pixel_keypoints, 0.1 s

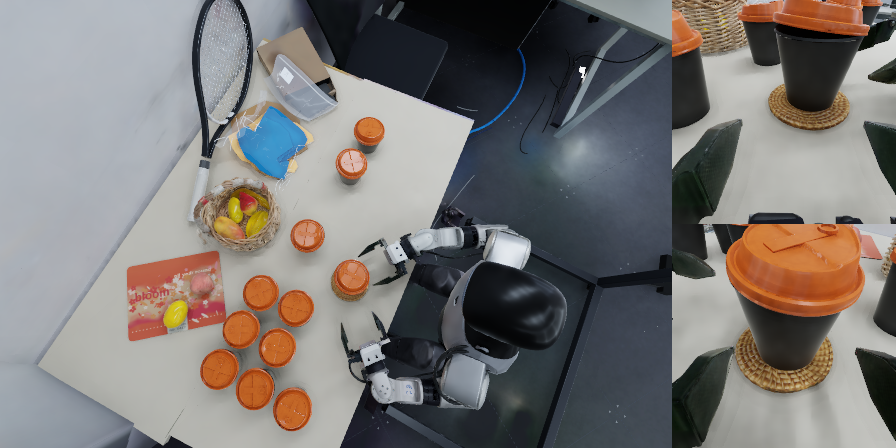R 90 125 898, -87 48 14, -44 -87 23, 81. L 59 253 864, -34 -85 41, 94 -33 9, 81. Camera 955, 0 -27 -96

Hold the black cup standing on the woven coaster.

R571526458546591469522540471 L540707504542627504504648504
